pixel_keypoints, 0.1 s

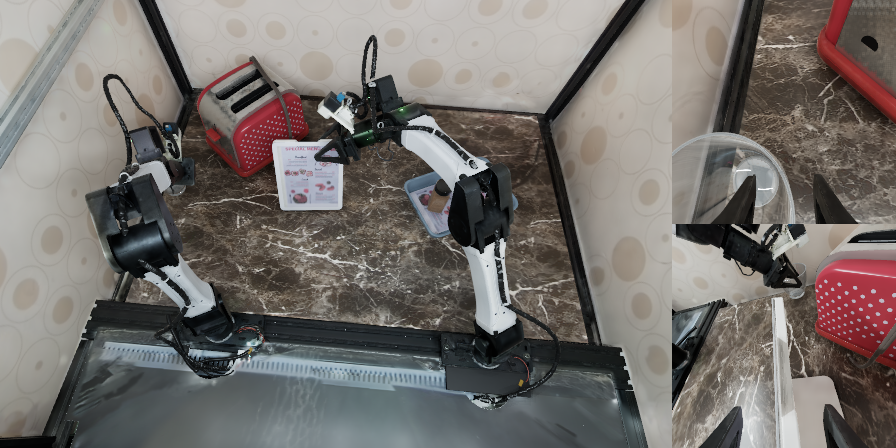R -35 -177 888, -91 25 32, 6 -71 71, 56. L -406 -144 996, -12 -19 97, 99 2 13, 37. Camera 897, 1 -46 -89

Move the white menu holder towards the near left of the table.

R533364502484402503487375503 L333423500357420500338418501
